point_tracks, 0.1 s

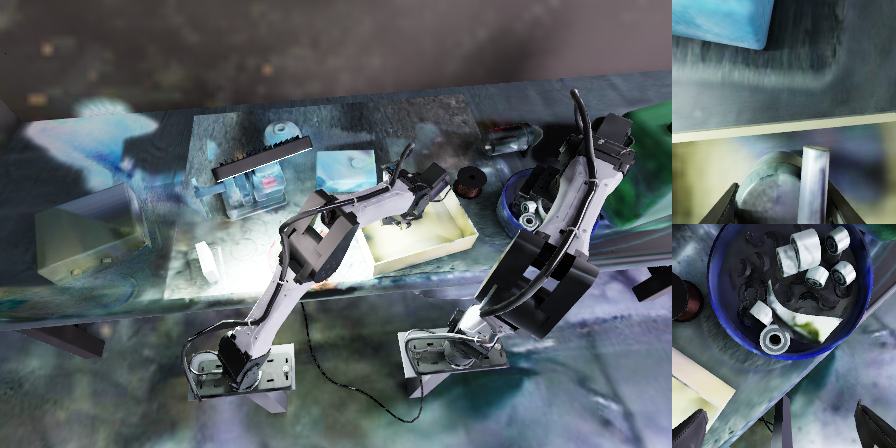R 452 -43 780, 27 22 94, 79 50 -35, 91. L 147 -30 984, -8 6 99, 98 -19 9, 49. Camera 854, -2 -54 -84
0: (570.4, 185.3, 0.667)
1: (526.5, 190.8, 0.799)
2: (579.1, 216.5, 0.760)
10: (403.6, 208.1, 0.865)
11: (404.1, 210.4, 0.987)
12: (379.1, 215.2, 0.981)

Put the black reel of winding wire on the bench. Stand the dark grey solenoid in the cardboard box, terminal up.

0: (571.0, 184.5, 0.666)
1: (526.9, 189.8, 0.798)
2: (580.1, 215.7, 0.759)
10: (403.1, 211.0, 0.875)
11: (406.0, 213.4, 0.999)
12: (375.0, 219.0, 0.989)
